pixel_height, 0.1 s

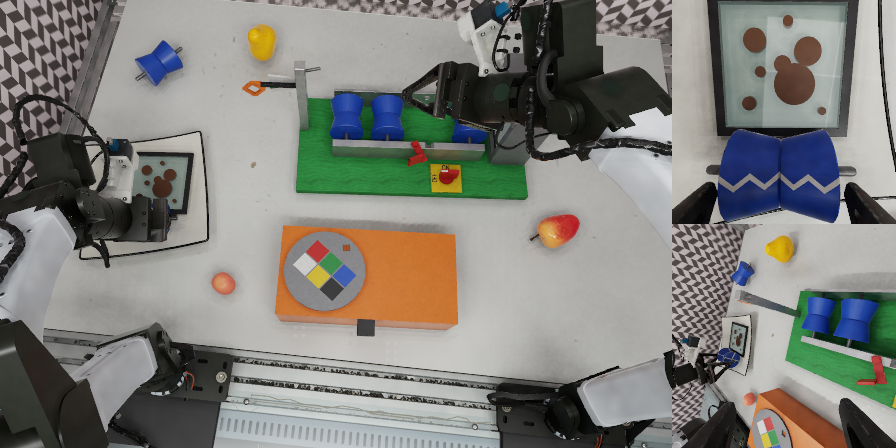R 130 556 375, -66 64 39, 74 64 21, 71. L -306 734 268, 4 94 33, 100 -3 -3, 84. Camera 799, 1 94 33, 100 -1 0

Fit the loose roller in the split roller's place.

R428100243500500500501 L134218088496499499501
